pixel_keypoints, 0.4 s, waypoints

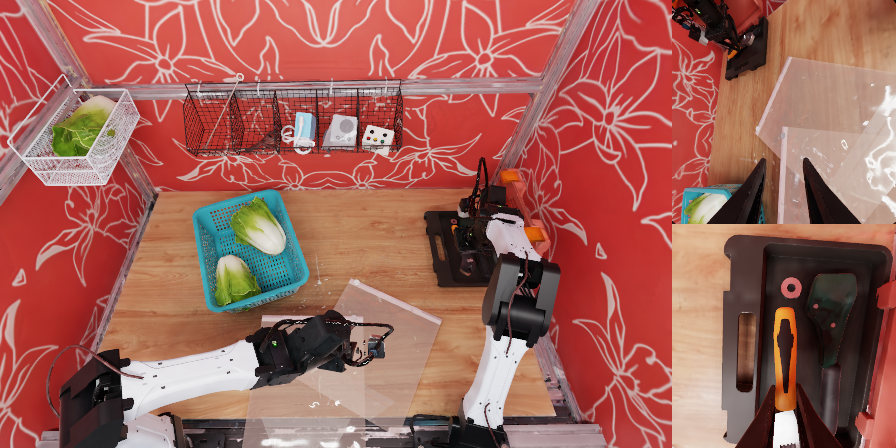R 361 63 1021, -3 31 95, 100 -6 5, 21. L 32 239 783, 54 3 84, 4 100 -7, 39. Camera 913, -1 -61 -79

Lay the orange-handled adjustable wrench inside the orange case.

R638520543619534540626534539 L483685500515687500514641500
